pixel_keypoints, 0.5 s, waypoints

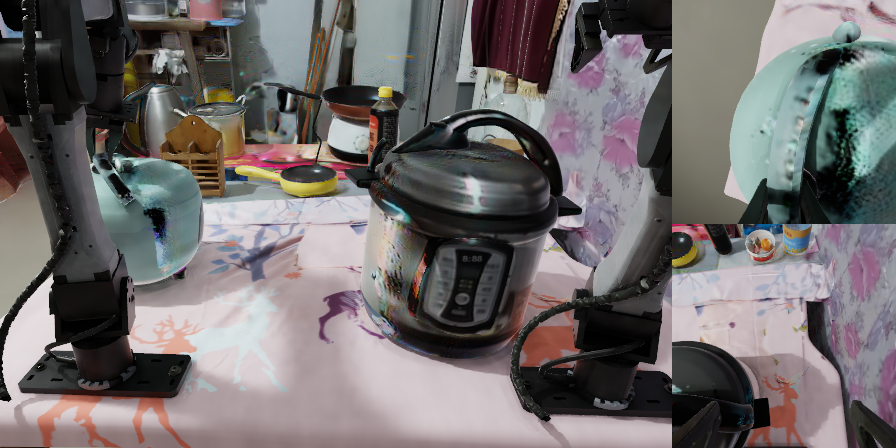R 366 -211 628, 2 41 91, 100 2 -3, 93. L -381 -111 775, -26 83 49, 93 7 36, 22. Camera 437, 1 -91 -41

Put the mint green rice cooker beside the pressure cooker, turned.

R830149501733262501816263502 L266266482274376487260374498
